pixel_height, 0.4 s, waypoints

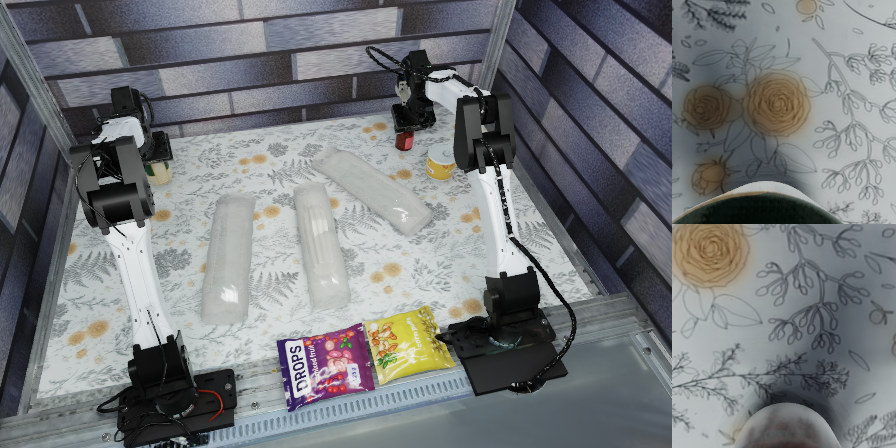R 190 790 1006, -9 89 44, 98 -1 22, 49. L -448 774 874, -17 80 57, 96 0 29, 65. Camera 851, 0 76 65, 100 0 0

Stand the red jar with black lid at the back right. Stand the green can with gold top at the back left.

R405129061500498501486 L152157078500500500487
